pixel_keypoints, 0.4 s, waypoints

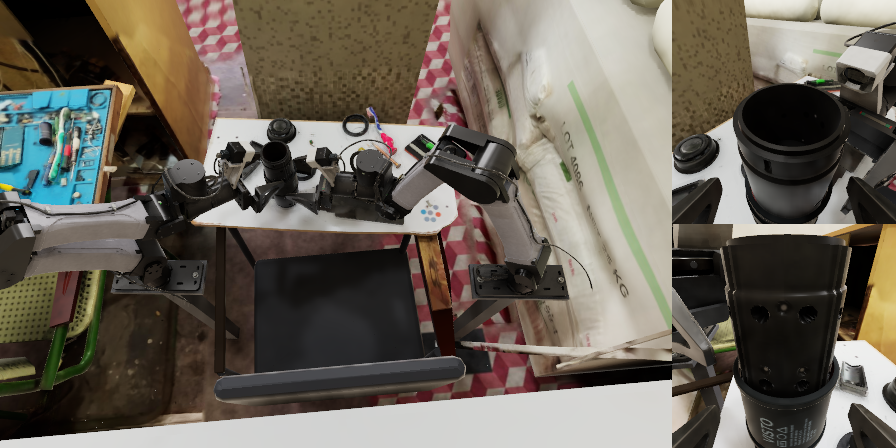R -92 -105 945, -98 -12 13, 17 -90 41, 92. L -151 -117 902, 78 -43 45, 60 72 -35, 91. Camera 908, -2 -43 -90

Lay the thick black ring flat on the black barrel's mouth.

R531433485472453496488392504 L375450479439455498410400501
